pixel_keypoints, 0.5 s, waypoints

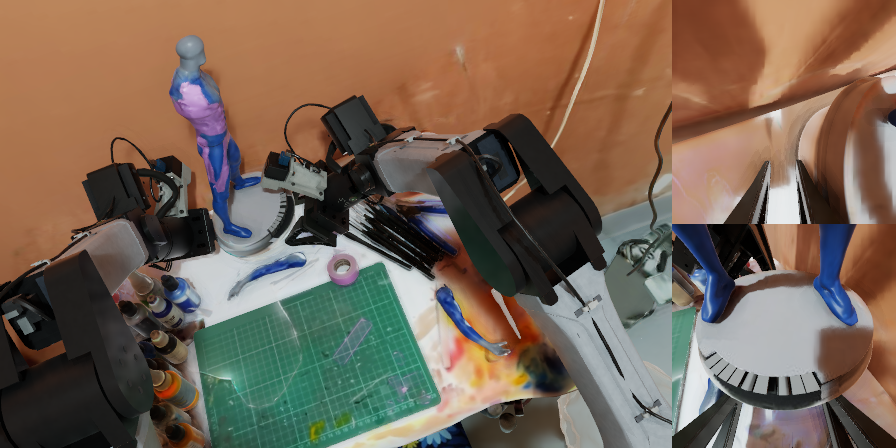R -65 -7 838, -71 40 58, 2 -81 58, 77. L -205 11 848, 25 -7 97, 95 -17 -26, 27. Camera 698, -18 -54 -82

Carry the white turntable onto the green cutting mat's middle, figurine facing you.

R506435466446528463448453461 L336511482398493477370500484
